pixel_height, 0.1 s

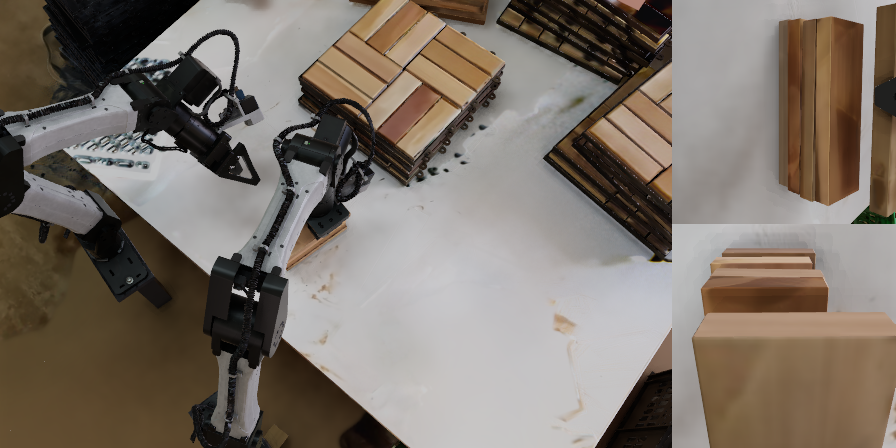R -33 1024 411, 0 100 0, 61 0 -79, 45. L -165 996 495, 67 67 -32, 44 -70 -56, 93. Camera 1125, 0 93 37, 100 0 0

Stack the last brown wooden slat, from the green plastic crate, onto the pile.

R316221087500501501487 L244173129500500500501
